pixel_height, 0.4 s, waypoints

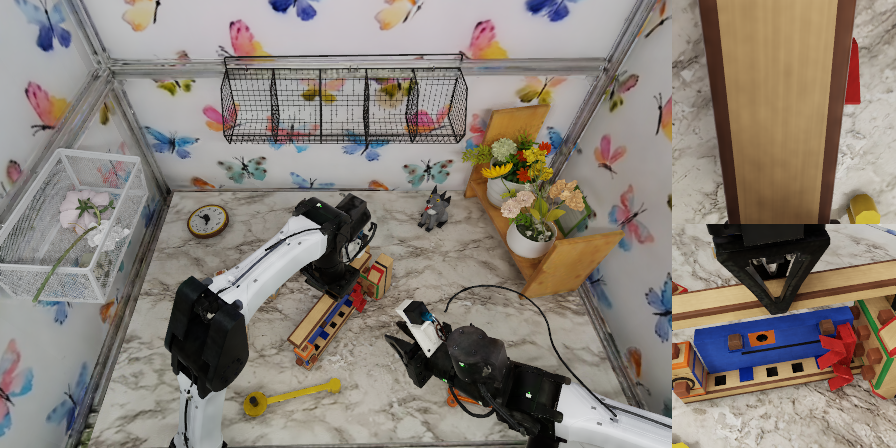R 111 685 321, -63 42 65, 72 0 70, 34. L -7 718 425, 6 100 5, 81 -2 -59, 31. Camera 867, 0 76 65, 100 0 0

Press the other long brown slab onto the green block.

R396334183500500500501 L334297136499500501484
